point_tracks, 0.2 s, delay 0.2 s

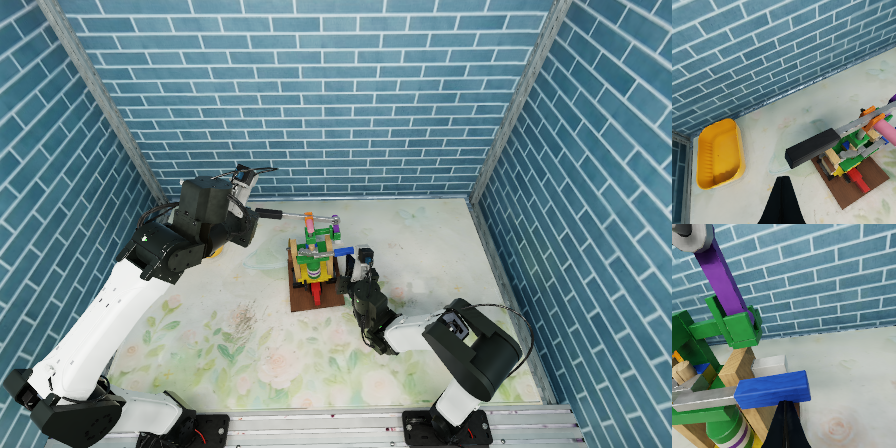R 34 94 892, -23 -68 70, 96 -2 29, 0. L -191 -27 706, 16 -30 94, 92 39 -4, 0. Camera 914, 0 -64 -77
0: (361.4, 296.2, 0.809)
1: (345.3, 259.3, 0.889)
2: (352.3, 258.9, 0.895)
10: (218.3, 228.9, 0.593)
11: (250.6, 213.1, 0.705)
12: (242.1, 209.5, 0.706)

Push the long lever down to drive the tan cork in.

0: (361.4, 296.2, 0.809)
1: (345.2, 259.3, 0.889)
2: (352.4, 258.9, 0.895)
10: (256.2, 219.9, 0.593)
11: (265.9, 199.9, 0.705)
12: (256.6, 197.2, 0.700)
